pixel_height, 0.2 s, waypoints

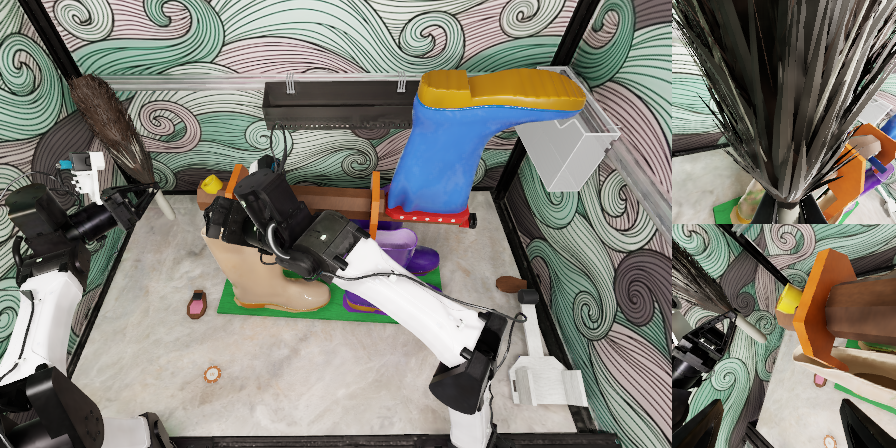R -188 504 435, -67 45 59, 70 65 29, 86. L -361 513 523, 65 4 76, 70 -43 -57, 14. Camera 888, -1 77 64, 100 1 0

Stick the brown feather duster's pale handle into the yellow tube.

R228224377499496497501 L153172402515502495497
